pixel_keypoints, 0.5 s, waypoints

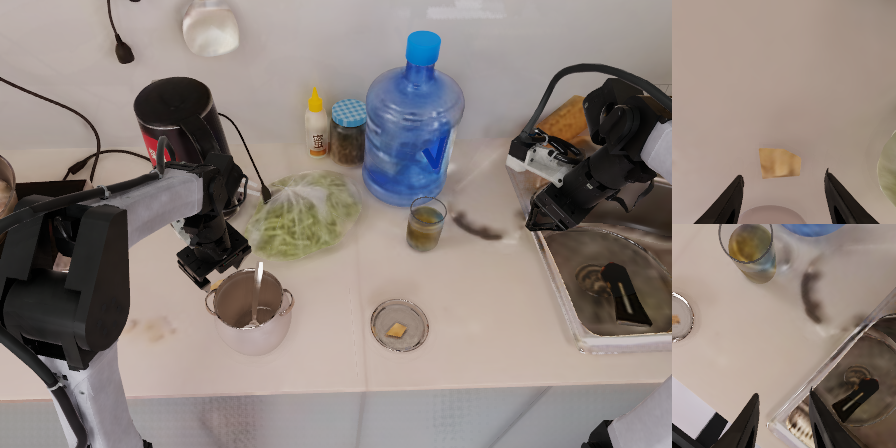R 322 -10 724, -23 41 88, 72 -54 44, 37. L -207 92 817, -6 59 81, 68 -57 47, 61. Camera 725, 0 -64 -77

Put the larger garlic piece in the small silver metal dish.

R757435501691506499711476502 L376535529403571523370609528
